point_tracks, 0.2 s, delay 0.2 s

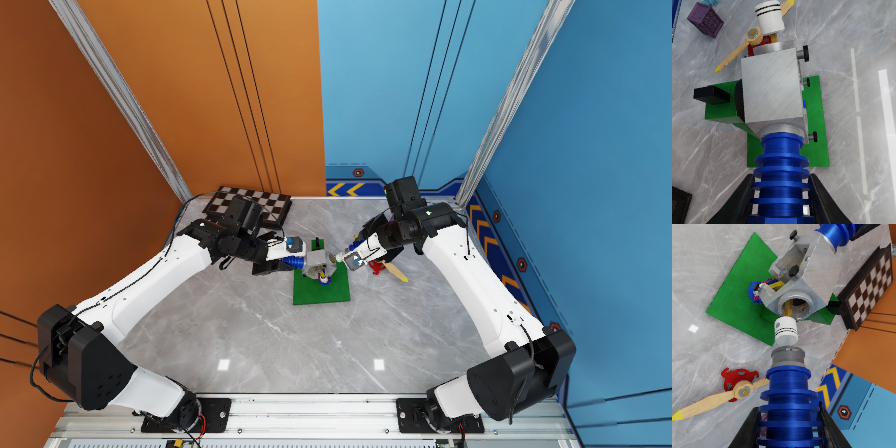R 72 53 673, -48 24 84, -52 -85 -5, 40. L -126 100 705, 61 35 72, 0 90 -44, 39. Camera 796, -1 -64 -77
0: (395.4, 235.1, 0.572)
1: (369.9, 254.7, 0.674)
2: (357.9, 234.8, 0.671)
10: (251.7, 248.8, 0.619)
11: (288.3, 272.0, 0.692)
12: (289.9, 250.8, 0.718)

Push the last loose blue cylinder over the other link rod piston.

0: (390.9, 234.1, 0.574)
1: (364.0, 248.1, 0.677)
2: (359.9, 241.6, 0.677)
10: (251.7, 248.7, 0.619)
11: (288.8, 264.8, 0.700)
12: (289.4, 257.7, 0.709)
